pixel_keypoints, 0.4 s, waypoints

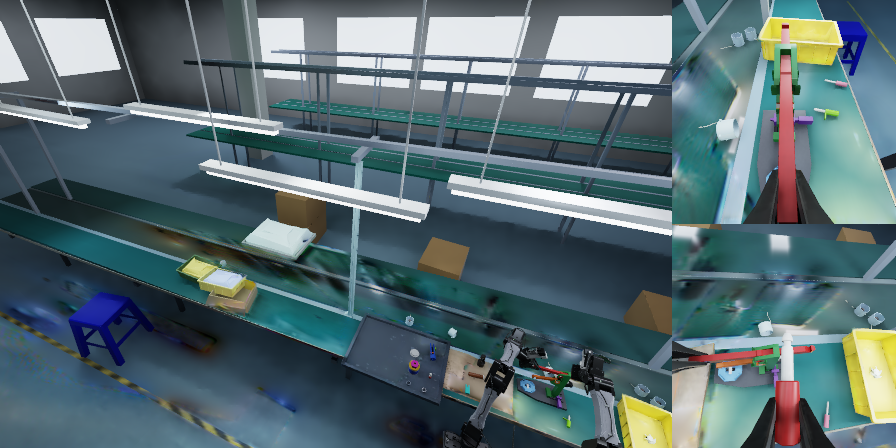R 1165 704 1488, 46 25 85, 86 13 -50, 17. L 1074 764 1681, 80 61 1, -38 50 -78, 12. Camera 1754, 0 -84 -54

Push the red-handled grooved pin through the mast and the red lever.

R743741519734731517739733523 L684692502701714505702711498
